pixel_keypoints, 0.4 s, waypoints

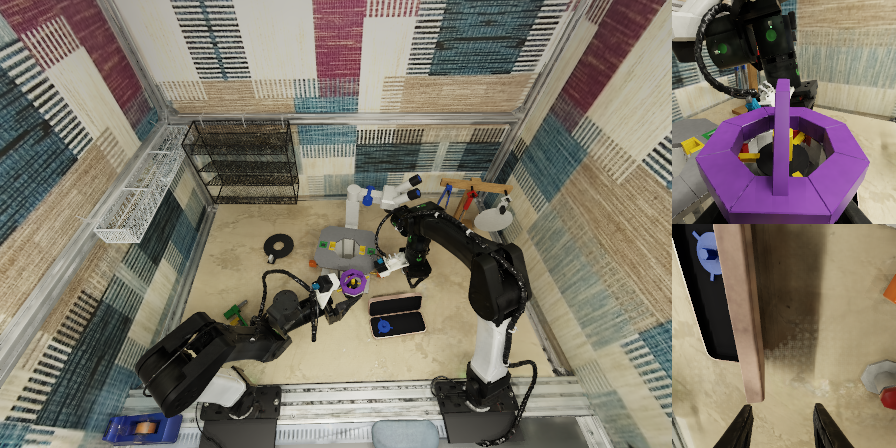R 229 168 861, 5 79 61, -9 -60 79, 40. L 38 175 754, 89 -35 28, 45 69 -56, 56. Camera 884, -1 -63 -77

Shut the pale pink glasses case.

R580542499582599490576581486 L473627501520614504509583498
